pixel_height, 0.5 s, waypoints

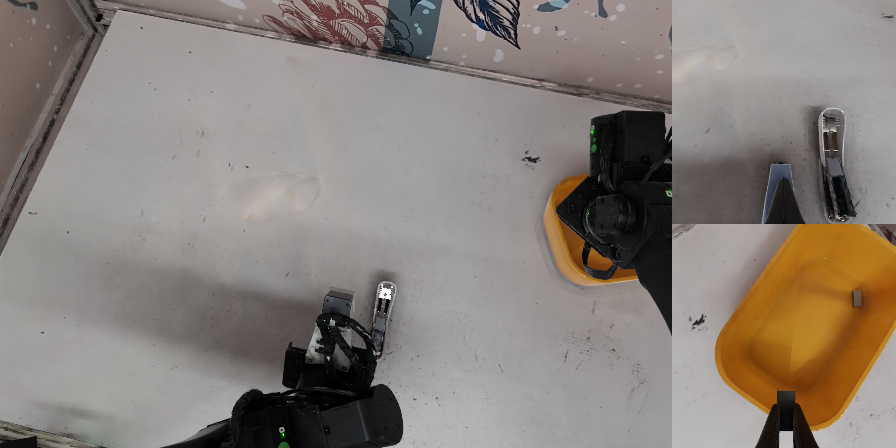R 347 630 243, 38 88 30, 67 -3 -74, 11. L 6 695 118, 20 60 77, 97 -2 -23, 0. Camera 760, 0 93 36, 100 0 0

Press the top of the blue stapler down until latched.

R546256143488476513493 L334339041495500503500
